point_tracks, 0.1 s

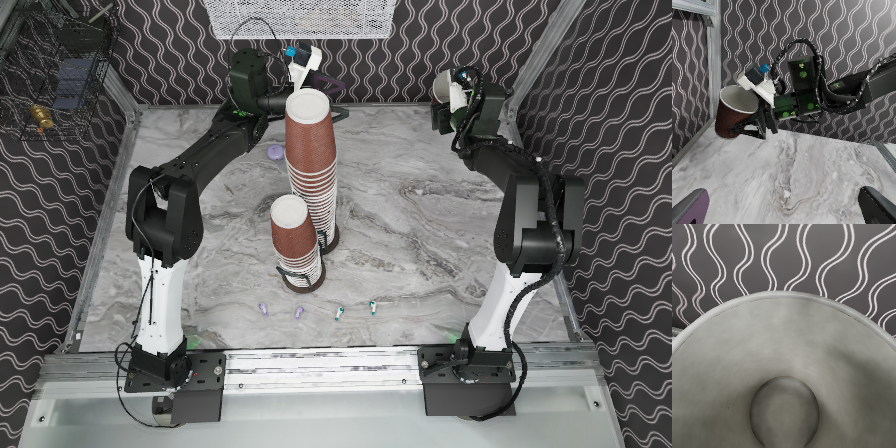R 278 -300 871, -9 -66 75, 97 -24 -10, 75. L 10 -255 723, 100 -4 6, 7 80 -59, 90. Camera 830, 0 -43 -90
0: (466.9, 123.7, 0.781)
1: (430.0, 107.3, 0.876)
2: (468.5, 96.7, 0.867)
10: (281.9, 100.5, 0.716)
11: (343.3, 115.9, 0.691)
12: (339.0, 83.8, 0.755)

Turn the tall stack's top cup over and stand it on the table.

0: (464.0, 121.5, 0.843)
1: (435.1, 110.6, 0.950)
2: (470.1, 112.3, 0.946)
10: (277.9, 97.9, 0.708)
11: (339.8, 116.1, 0.689)
12: (335.8, 76.5, 0.739)
